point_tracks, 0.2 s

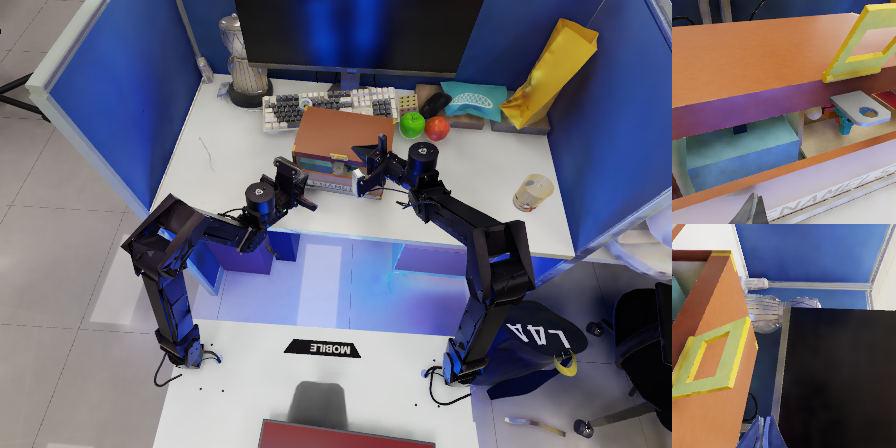R 50 -182 890, -78 -48 40, -8 -55 -83, 0. L -82 -124 964, 52 -63 58, 85 47 -26, 0. Camera 908, 2 -48 -88
0: (397.9, 170.3, 0.843)
1: (356.5, 152.4, 0.899)
2: (356.2, 146.5, 0.882)
10: (277.0, 204.1, 0.895)
11: (308.1, 178.7, 0.962)
12: (301.9, 175.4, 0.967)

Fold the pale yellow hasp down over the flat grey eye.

0: (390.0, 168.3, 0.853)
1: (349.5, 151.0, 0.910)
2: (349.1, 145.0, 0.893)
10: (278.4, 198.0, 0.907)
11: (309.4, 173.8, 0.974)
12: (303.1, 170.5, 0.979)
